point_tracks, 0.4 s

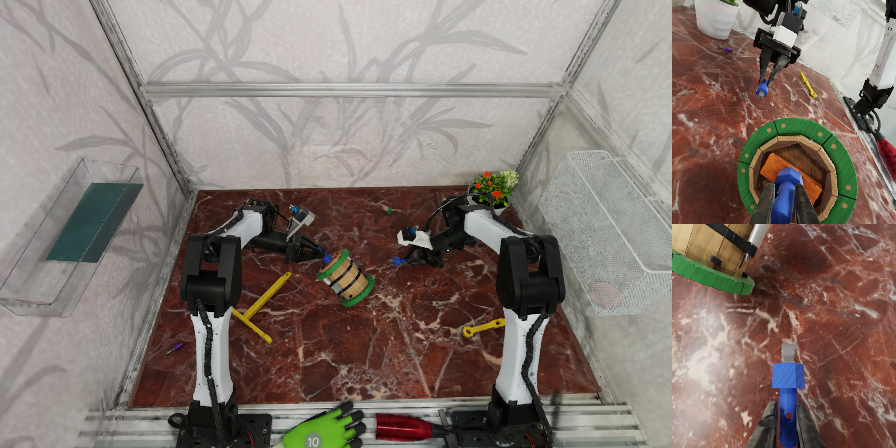R 204 103 982, -71 46 53, -2 -77 64, 12. L -41 75 918, 96 25 13, 2 41 -91, 14. Camera 885, 1 -63 -78
0: (444.4, 241.6, 0.919)
1: (408.4, 264.6, 0.972)
2: (406.7, 255.3, 0.993)
10: (276.2, 241.4, 0.902)
11: (320.3, 255.2, 0.902)
12: (320.6, 249.1, 0.933)

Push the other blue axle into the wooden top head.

0: (444.4, 241.5, 0.919)
1: (408.1, 262.8, 0.976)
2: (407.0, 256.9, 0.989)
10: (277.3, 246.6, 0.935)
11: (320.1, 258.1, 0.943)
12: (320.3, 253.8, 0.960)
